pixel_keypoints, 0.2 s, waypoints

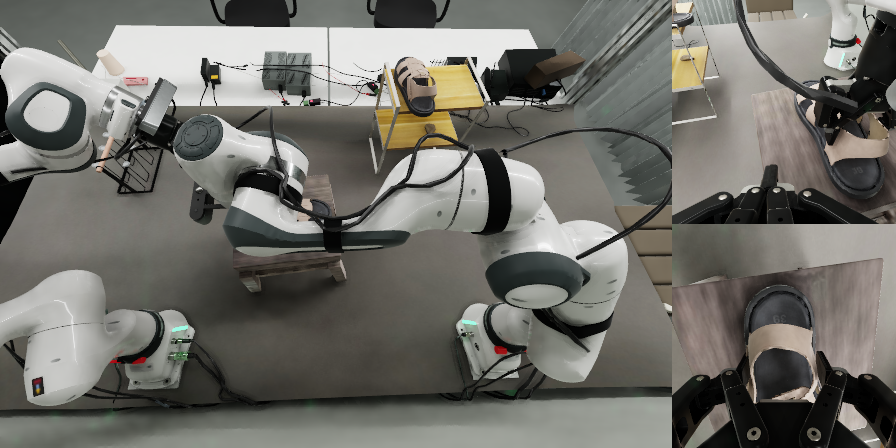R -193 -21 673, -4 27 96, -1 -96 27, 70. L -278 -163 645, 76 32 56, -9 91 -39, 1. Camera 932, 2 -40 -92

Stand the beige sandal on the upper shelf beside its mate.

R412458475424502483426466475 L334365500387405502390399498
